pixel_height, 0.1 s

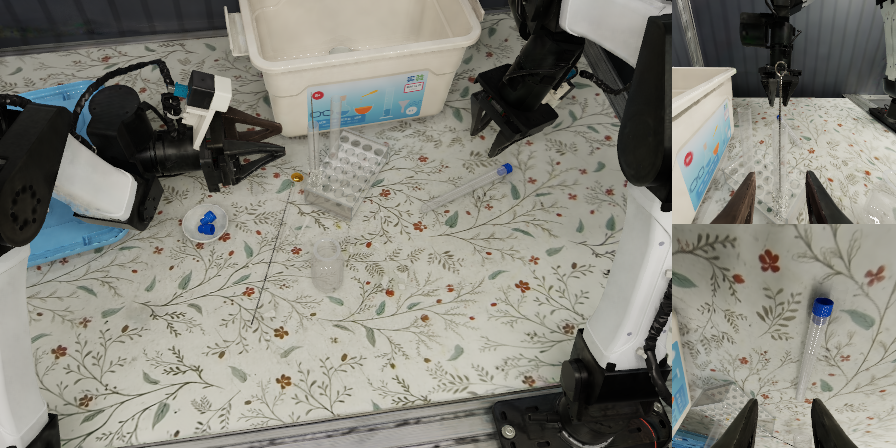R 217 629 556, -24 97 1, 54 15 -83, 34. L -80 575 506, 99 -1 15, 15 0 -99, 33. Camera 711, 0 84 55, 100 0 0

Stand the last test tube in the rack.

R492156062482507498501 L273140136500500500501
